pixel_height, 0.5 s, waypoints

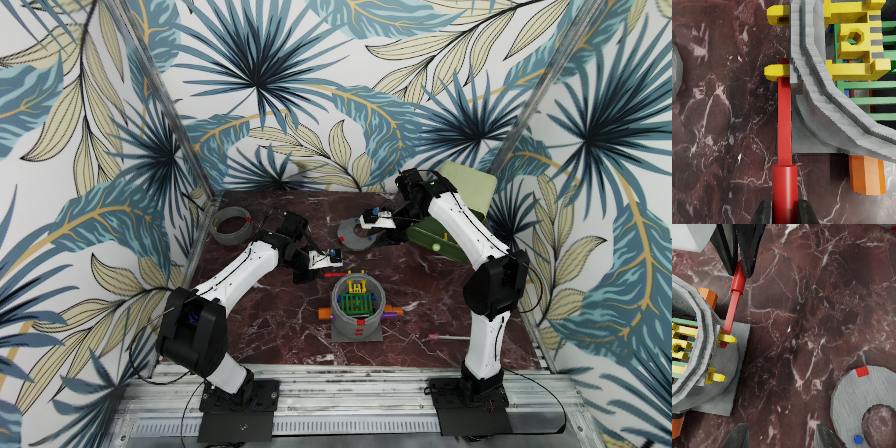R 122 673 470, -65 76 -8, -20 -7 98, 35. L -33 749 394, 53 84 9, 4 8 -100, 13. Camera 890, 1 79 61, 100 -2 0

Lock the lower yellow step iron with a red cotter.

R374239218500500500501 L327273140499501500487
